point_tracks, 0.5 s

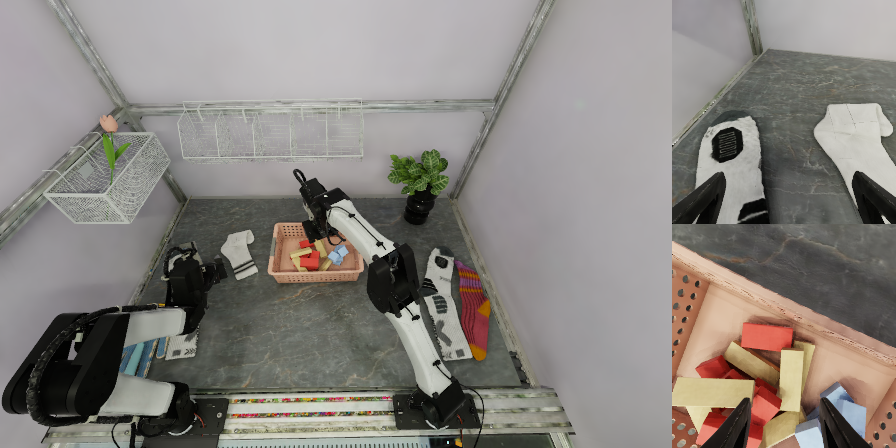R -62 40 868, -20 38 90, 90 -30 32, 51. L -419 121 812, -34 -41 85, 94 -23 27, 94. Camera 790, 0 -64 -77
0: (322.7, 222.0, 0.759)
1: (307.4, 239.3, 0.856)
2: (327.0, 232.6, 0.879)
10: (197.3, 286.2, 0.710)
11: (220.7, 257.9, 0.827)
12: (181.3, 267.7, 0.796)

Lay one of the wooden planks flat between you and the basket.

0: (324.2, 221.2, 0.765)
1: (308.7, 239.1, 0.861)
2: (327.9, 232.9, 0.884)
